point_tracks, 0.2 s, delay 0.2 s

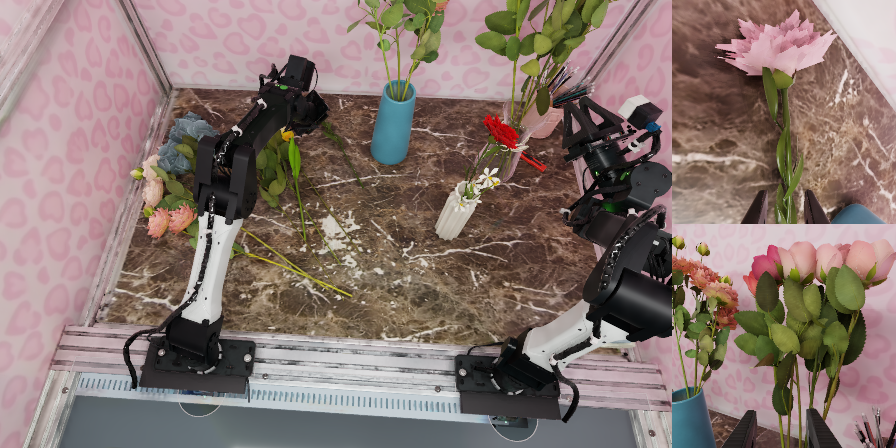R 441 -213 736, -36 -92 15, 92 -32 23, 32. L -45 -271 1052, 31 -6 95, 74 -61 -28, 24. Camera 871, 0 -46 -89
0: (608.1, 166.2, 0.718)
1: (566.6, 110.6, 0.730)
2: (589.0, 103.3, 0.741)
10: (300.6, 110.6, 0.938)
11: (324.9, 114.4, 1.046)
12: (312.6, 125.8, 1.059)

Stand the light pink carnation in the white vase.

10: (306.2, 113.4, 0.957)
11: (329.2, 117.9, 1.066)
12: (317.1, 128.8, 1.077)
